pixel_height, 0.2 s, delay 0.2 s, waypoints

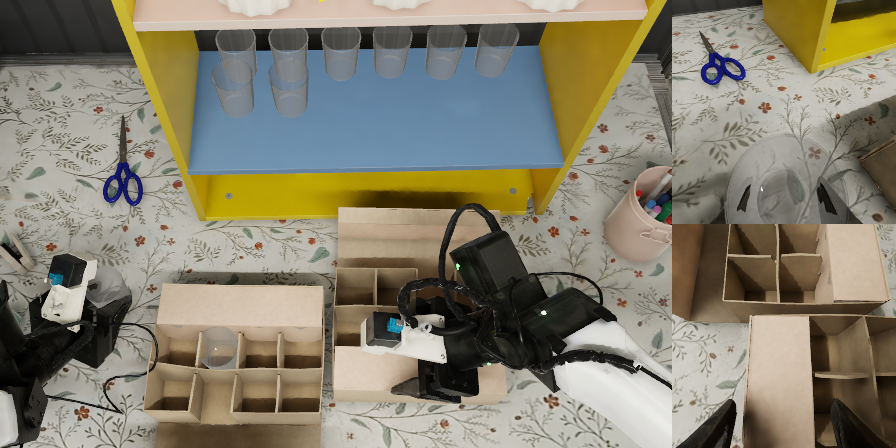R 78 773 213, -63 77 2, 2 -1 100, 67. L -308 837 319, 37 50 78, 91 -2 -41, 45. Camera 869, 0 89 46, 100 0 0

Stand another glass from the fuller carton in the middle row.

R401365082498499500501 L095291077487488498495
